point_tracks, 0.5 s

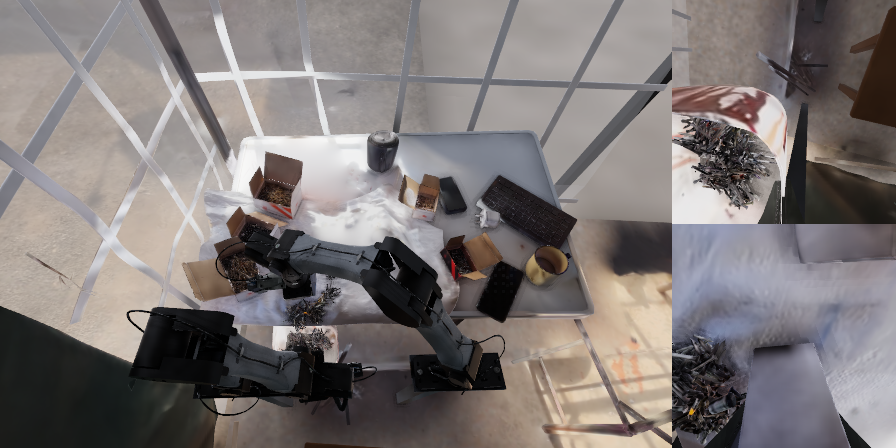R -95 160 917, 1 42 91, -16 -89 42, 44. L -46 368 877, 11 33 94, 13 93 -34, 3. Camera 906, -1 -50 -87
0: (293.6, 272.2, 0.808)
1: (300.6, 298.3, 0.904)
2: (297.6, 274.3, 0.930)
10: (308.6, 377.2, 0.764)
11: (317.9, 378.7, 0.873)
12: (316.9, 368.8, 0.881)

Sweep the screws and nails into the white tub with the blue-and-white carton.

0: (293.1, 272.1, 0.806)
1: (300.1, 296.8, 0.904)
2: (296.9, 273.2, 0.929)
10: (308.6, 377.1, 0.764)
11: (317.8, 378.0, 0.873)
12: (316.9, 369.3, 0.880)
